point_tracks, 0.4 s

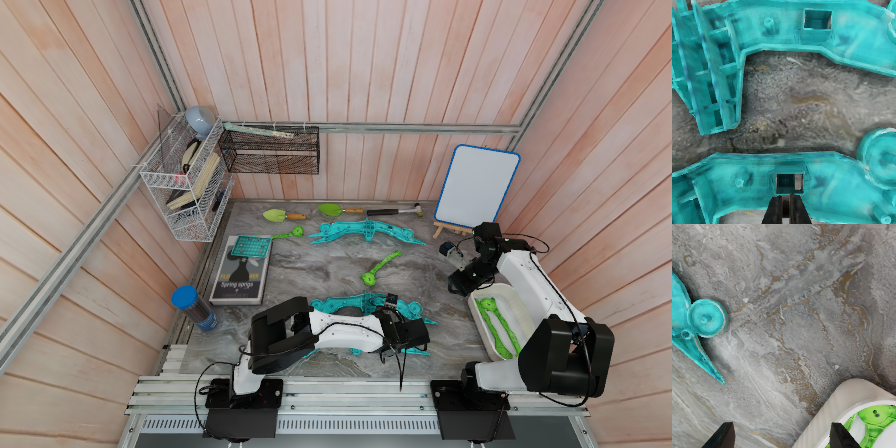R 368 184 824, -12 51 85, 82 -43 37, 50. L 139 324 821, 11 23 97, 96 23 -16, 4. Camera 886, 1 -65 -76
0: (479.9, 270.3, 0.721)
1: (449.6, 290.8, 0.811)
2: (464.8, 279.0, 0.837)
10: (384.7, 338.5, 0.704)
11: (386.2, 332.5, 0.819)
12: (378.2, 330.2, 0.822)

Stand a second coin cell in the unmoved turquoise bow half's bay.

0: (479.9, 270.4, 0.721)
1: (449.6, 290.8, 0.810)
2: (464.8, 279.1, 0.836)
10: (384.9, 338.1, 0.715)
11: (385.7, 332.3, 0.829)
12: (379.0, 330.3, 0.833)
